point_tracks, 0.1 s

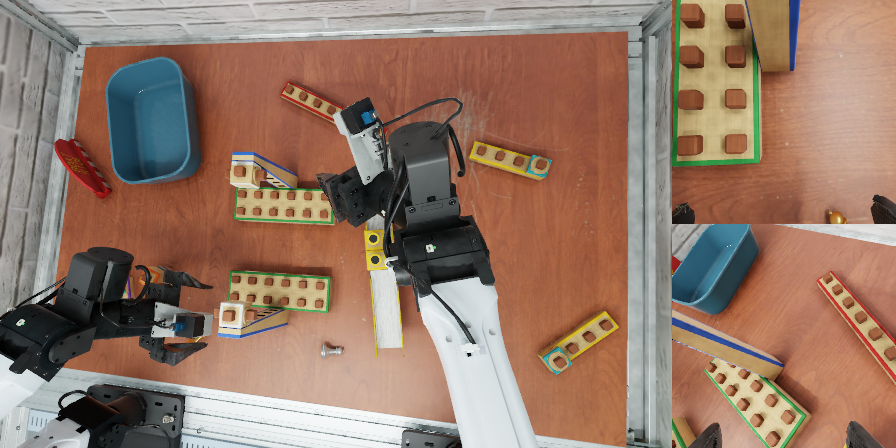R 8 -80 538, -56 -41 72, 80 -51 32, 68. L -234 160 652, 65 14 75, -7 99 -12, 93. Camera 696, -17 -10 -98
0: (397.5, 198.9, 0.451)
1: (316.3, 183.3, 0.524)
2: (364.9, 154.9, 0.552)
10: (129.1, 319.5, 0.562)
11: (198.4, 349.2, 0.645)
12: (205.9, 283.2, 0.659)

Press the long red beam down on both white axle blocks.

0: (393.7, 171.6, 0.469)
1: (316.9, 170.1, 0.547)
2: (359.8, 134.8, 0.570)
10: (128.1, 321.5, 0.559)
11: (198.7, 349.3, 0.643)
12: (205.0, 282.8, 0.654)
